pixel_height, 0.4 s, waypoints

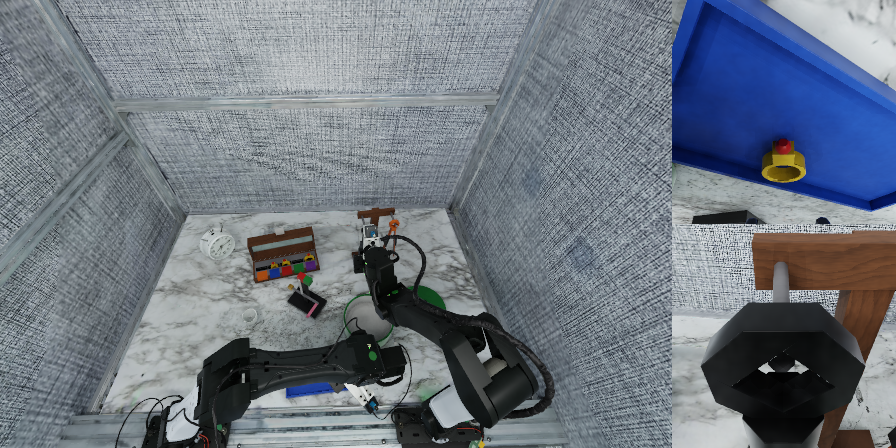R 82 666 495, -12 29 95, 99 -1 13, 20. L -8 782 191, -25 93 28, -76 0 -65, 26. Camera 846, -1 76 66, 100 1 0

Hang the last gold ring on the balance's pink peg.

R365244179500500500480 L336364066500500500501
